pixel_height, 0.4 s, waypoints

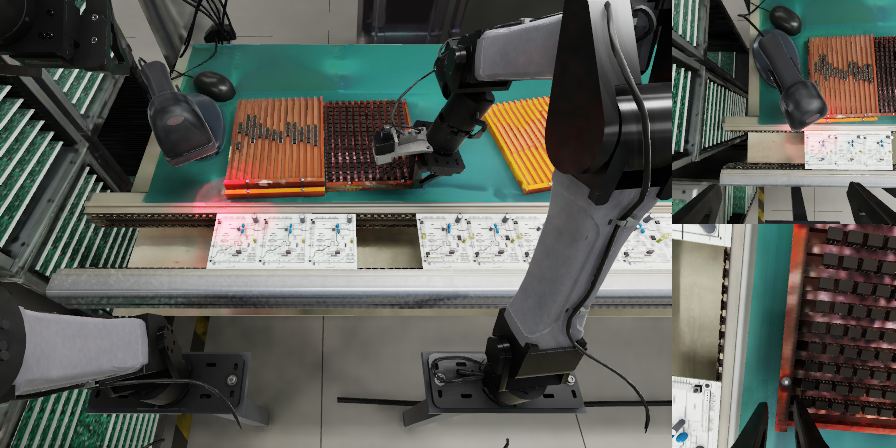R 147 537 426, -27 96 -4, -14 0 99, 20. L -275 248 350, -1 87 49, 100 0 1, 92. Camera 569, 0 85 52, 100 0 0

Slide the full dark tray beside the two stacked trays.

R432166061500509498499 L076063320
